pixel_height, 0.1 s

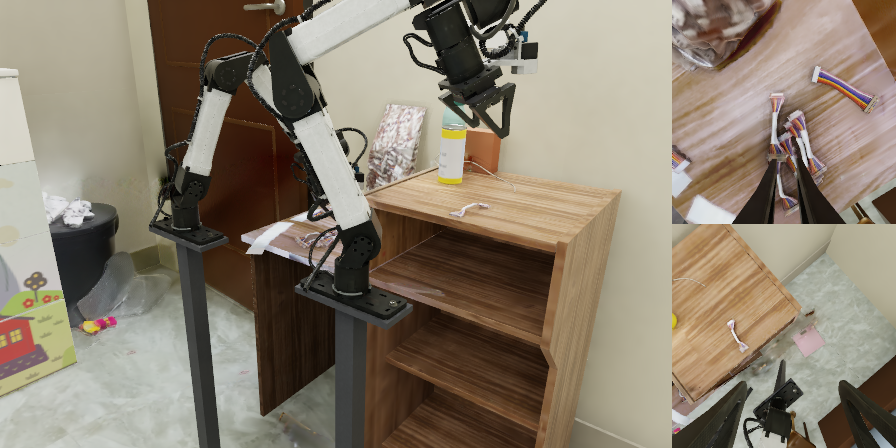R 243 129 809, 48 88 9, 19 0 -98, 94. L -2 457 1306, 35 93 8, 28 -2 -96, 20. Camera 523, 0 35 94, 100 0 0

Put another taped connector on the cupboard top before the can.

R487125394 L341215063502505494501
